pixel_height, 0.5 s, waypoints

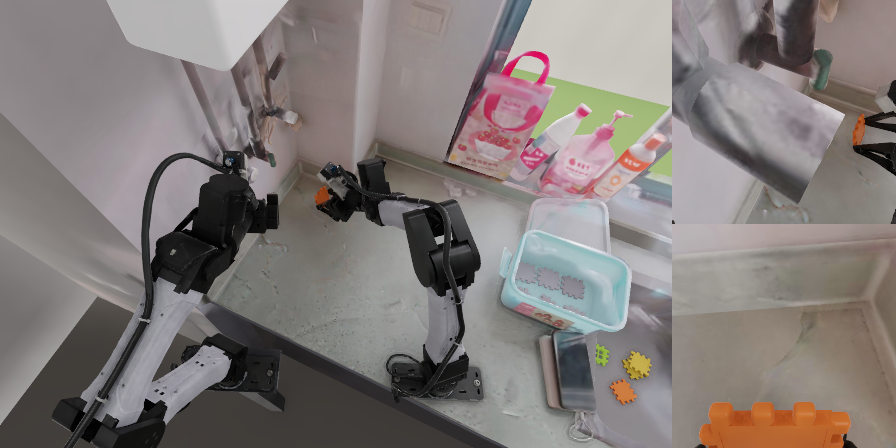R -30 868 581, -73 55 40, 51 5 86, 54. L -174 625 424, 3 55 84, 100 0 -4, 92. Camera 928, 0 86 50, 100 0 0

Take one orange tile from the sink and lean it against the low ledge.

R307188047513492516490 L248197303500500500500
